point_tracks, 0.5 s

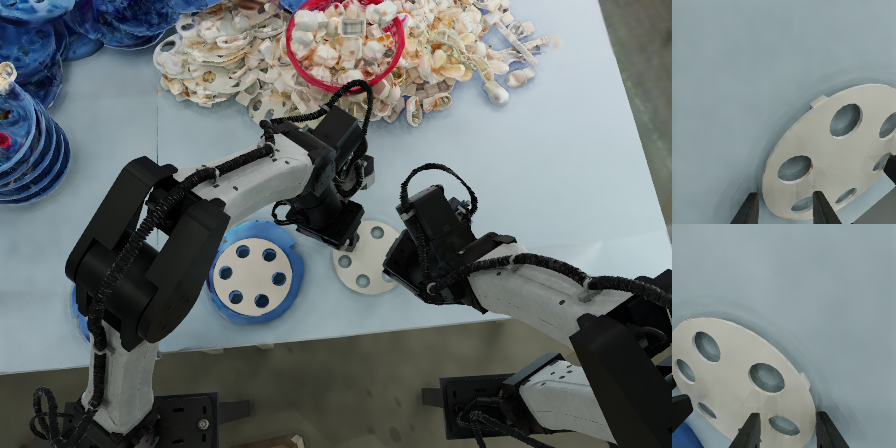R 97 69 825, -30 11 95, 80 57 19, 34. L 8 26 838, 30 49 82, 80 34 -50, 33. Camera 829, -1 -29 -96
0: (436.2, 266.3, 0.711)
1: (385.4, 258.9, 0.820)
2: (412.6, 278.5, 0.830)
10: (315.4, 199.9, 0.740)
11: (354.7, 246.8, 0.825)
12: (327.3, 234.5, 0.852)

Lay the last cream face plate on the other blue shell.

0: (433.3, 260.9, 0.708)
1: (382.1, 252.8, 0.816)
2: (409.2, 273.2, 0.827)
10: (322.0, 200.5, 0.740)
11: (362.4, 245.9, 0.824)
12: (334.6, 233.2, 0.852)
